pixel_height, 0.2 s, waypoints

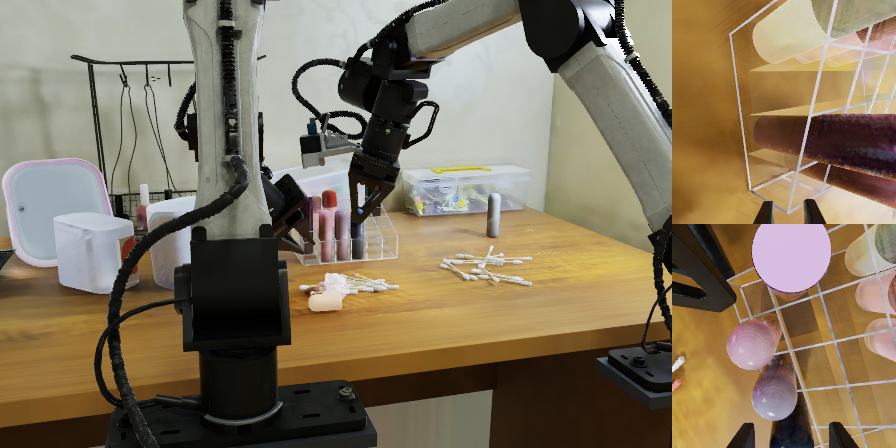R 34 220 934, -31 95 2, 5 0 100, 37. L -47 255 894, 51 68 53, 76 -64 10, 16. Camera 292, 0 25 97, 100 0 0

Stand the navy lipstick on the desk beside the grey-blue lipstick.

R359212073500500500495 L303243038500500500498
